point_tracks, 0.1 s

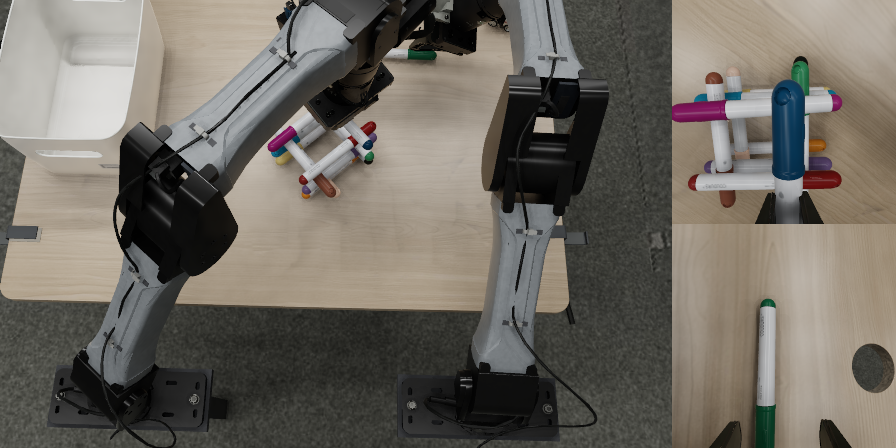R 121 -286 920, -56 5 83, 5 -99 10, 45. L 1 -150 805, -11 16 98, 78 -60 19, 13. Camera 855, 0 -31 -95
0: (478.7, 3.1, 0.821)
1: (416.9, 52.2, 0.917)
2: (418.7, 10.0, 0.923)
10: (348.8, 71.4, 0.688)
11: (346.9, 101.4, 0.809)
12: (327.0, 116.0, 0.802)

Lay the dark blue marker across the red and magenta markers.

0: (473.2, 6.1, 0.827)
1: (411.6, 55.2, 0.921)
2: (413.7, 12.9, 0.929)
10: (347.7, 72.8, 0.697)
11: (342.0, 103.2, 0.818)
12: (325.3, 115.6, 0.812)
